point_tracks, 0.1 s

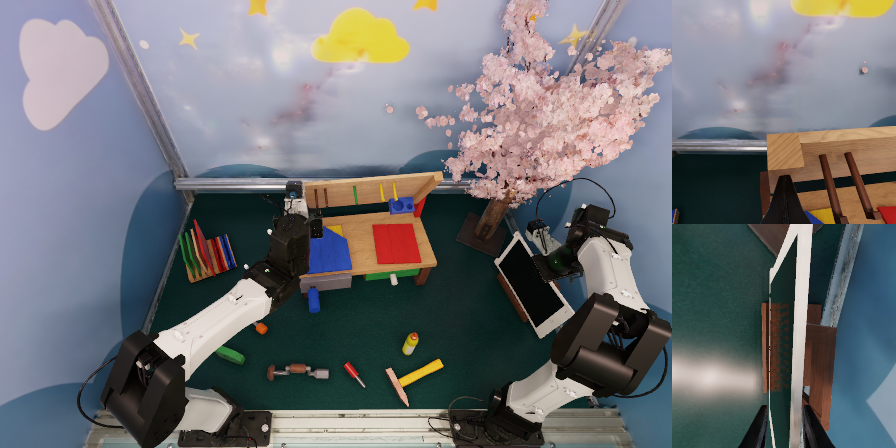R 528 123 856, 10 38 92, 97 -26 0, 26. L -80 -54 770, 0 -73 68, 100 0 0, 0. Camera 897, 1 -63 -77
0: (567.0, 258.9, 0.745)
1: (533.0, 274.3, 0.856)
2: (550.4, 269.6, 0.856)
10: (297.2, 240.4, 0.689)
11: (305.6, 200.7, 0.770)
12: (296.9, 200.8, 0.771)

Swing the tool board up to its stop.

0: (568.3, 259.2, 0.747)
1: (535.3, 274.9, 0.857)
2: (552.6, 270.2, 0.857)
10: (295.3, 221.0, 0.694)
11: (305.0, 183.1, 0.775)
12: (296.4, 182.9, 0.775)
